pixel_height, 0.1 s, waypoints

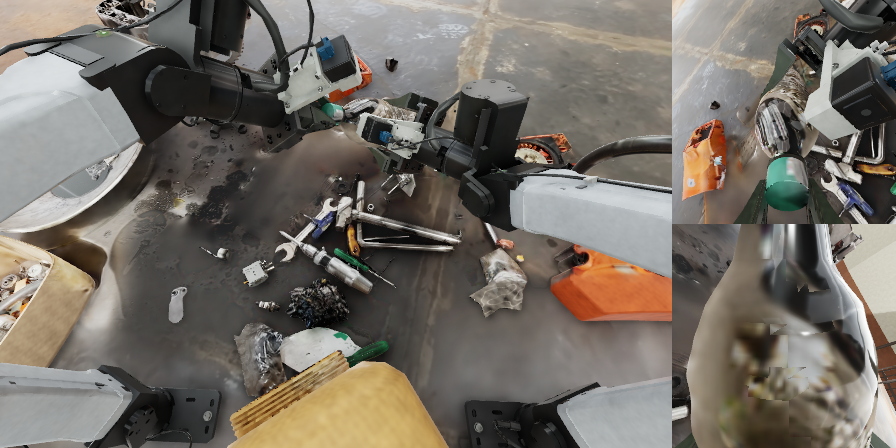R 71 372 385, -63 29 72, 30 -77 57, 74. L -21 298 331, 68 60 43, 22 40 -89, 27. Camera 563, -2 88 47, 100 2 0

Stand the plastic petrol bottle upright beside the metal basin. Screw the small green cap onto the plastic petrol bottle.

R379128189498496500491 L322116269516516510490
